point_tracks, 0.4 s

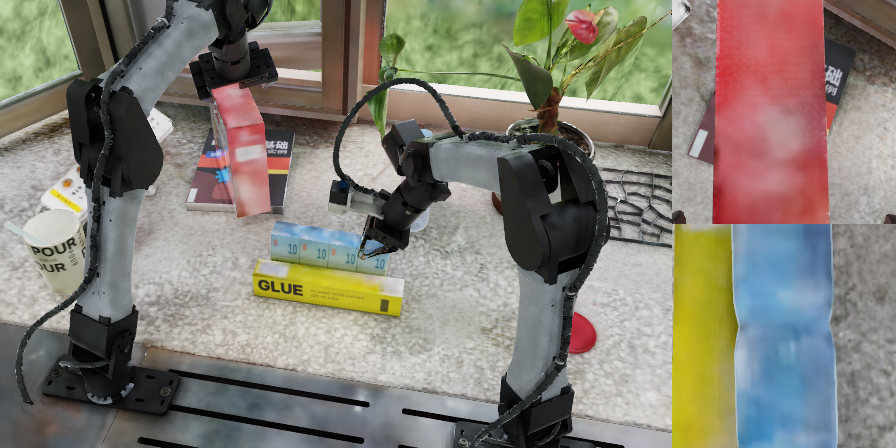R 50 39 1045, -51 58 63, 16 -66 74, 30. L -174 -236 1080, -7 27 96, 95 -28 15, 93. Camera 833, 2 -73 -68
0: (406.2, 204.3, 0.969)
1: (363.6, 257.1, 1.027)
2: (367.4, 236.8, 1.064)
10: (231.0, 53.7, 0.965)
11: (268.0, 82.1, 1.089)
12: (205.7, 98.2, 1.072)

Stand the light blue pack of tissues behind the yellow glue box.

0: (405.2, 212.6, 0.977)
1: (363.8, 262.2, 1.039)
2: (366.8, 246.6, 1.068)
10: (230.9, 53.7, 0.965)
11: (268.0, 82.1, 1.089)
12: (205.7, 98.2, 1.072)
